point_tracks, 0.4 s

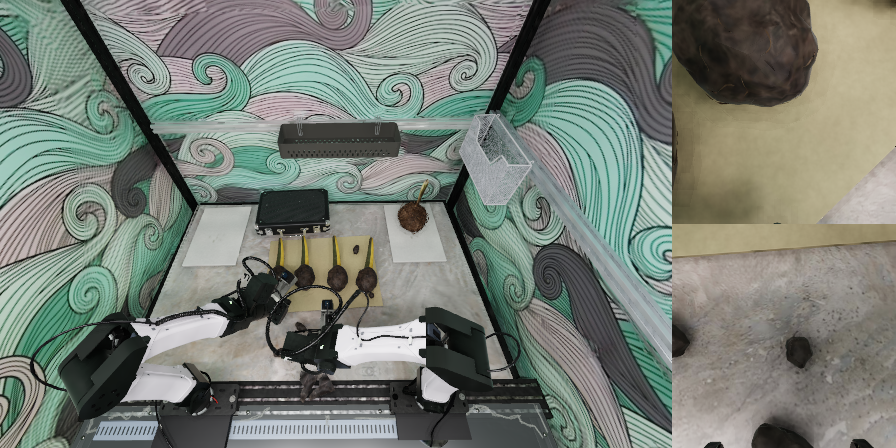R -26 326 785, -4 18 98, 100 0 4, 51. L -158 247 873, 39 12 91, 80 45 -40, 16. Camera 880, -1 -65 -76
0: (326.9, 349.8, 0.667)
1: (314.2, 338.7, 0.783)
2: (339.2, 338.3, 0.786)
10: (262.3, 307.7, 0.763)
11: (290.3, 305.1, 0.866)
12: (282.1, 298.7, 0.880)

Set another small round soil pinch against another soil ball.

0: (326.9, 348.2, 0.674)
1: (316.0, 336.3, 0.792)
2: (341.1, 336.1, 0.792)
10: (267.3, 302.3, 0.774)
11: (294.4, 297.3, 0.877)
12: (287.3, 292.2, 0.889)
